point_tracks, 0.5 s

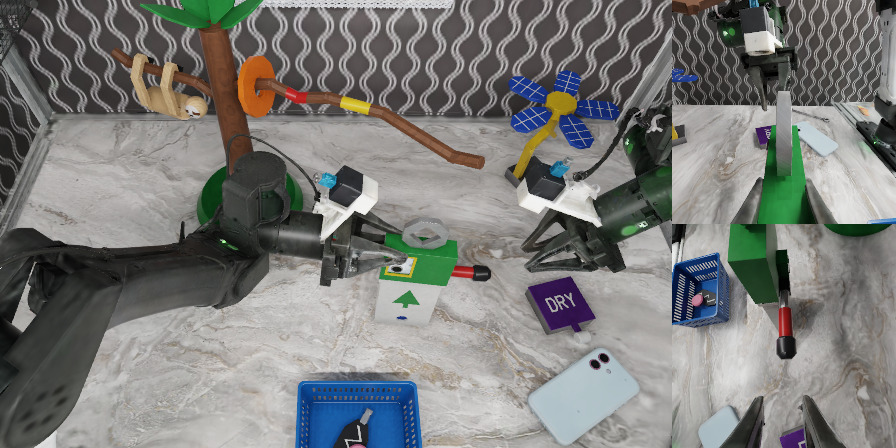R 249 39 645, -68 46 57, 11 -70 70, 29. L 75 28 624, 99 13 2, -9 78 -62, 27. Camera 714, 1 -57 -82
0: (629.2, 209.6, 0.576)
1: (536.4, 269.5, 0.627)
2: (530.3, 240.7, 0.662)
10: (299.9, 234.3, 0.621)
11: (397.1, 262.9, 0.609)
12: (397.6, 232.0, 0.638)

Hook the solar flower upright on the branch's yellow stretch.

0: (629.7, 211.9, 0.577)
1: (539.9, 274.6, 0.629)
2: (533.3, 245.3, 0.664)
10: (296.9, 222.3, 0.596)
11: (398.6, 241.9, 0.590)
12: (399.0, 228.1, 0.602)
